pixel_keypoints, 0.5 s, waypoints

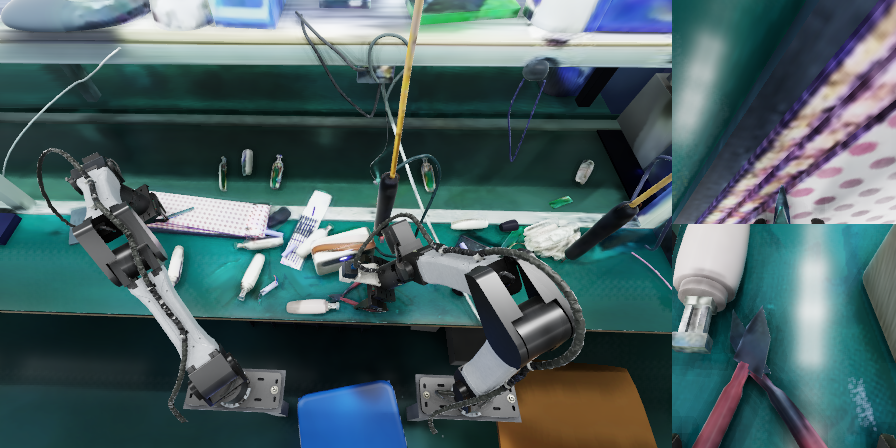R 53 161 860, -66 41 63, -4 -85 52, 87. L -479 -23 969, 21 29 93, -45 -82 35, 21. Camera 836, -2 -52 -85

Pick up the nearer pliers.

R558578503523634501520572503 L296465500327477501331499498
